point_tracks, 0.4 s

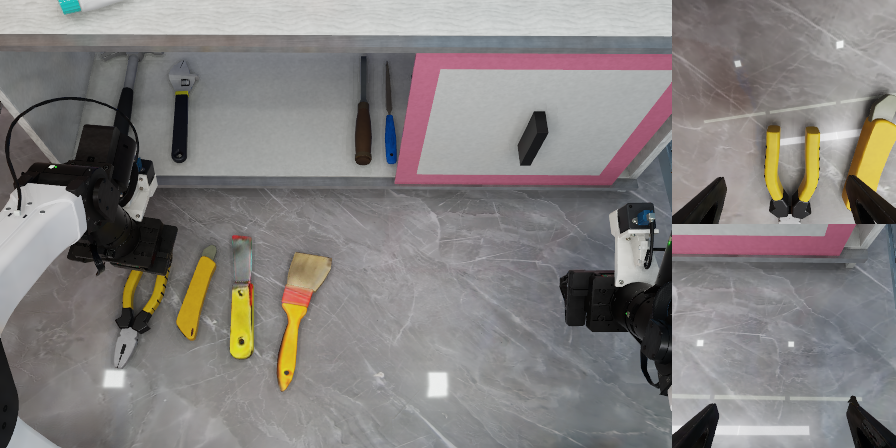R 342 77 796, 1 -18 98, 100 0 -1, 92. L -282 45 878, -1 33 94, 99 17 -4, 86. Camera 879, -1 -42 -91
0: (647.9, 314.0, 0.678)
1: (558.3, 284.3, 0.796)
2: (645.9, 284.1, 0.796)
10: (108.7, 228.9, 0.765)
11: (173.5, 262.3, 0.876)
12: (100.5, 249.7, 0.880)

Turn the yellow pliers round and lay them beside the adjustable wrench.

0: (648.0, 313.9, 0.677)
1: (558.0, 284.3, 0.796)
2: (646.2, 284.1, 0.795)
10: (111.9, 251.0, 0.784)
11: (175.1, 287.8, 0.890)
12: (103.8, 275.0, 0.898)
